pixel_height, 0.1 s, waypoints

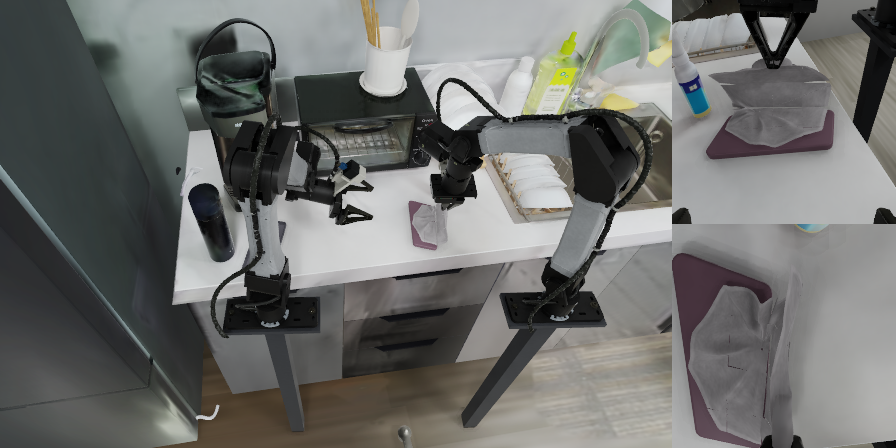R 268 814 736, 0 99 14, 100 0 0, 8. L 76 799 735, 96 28 -4, -7 7 -100, 86. Camera 902, 0 77 64, 100 0 0

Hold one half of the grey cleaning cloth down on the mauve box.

R446206087500501501496 L373202100521508503494
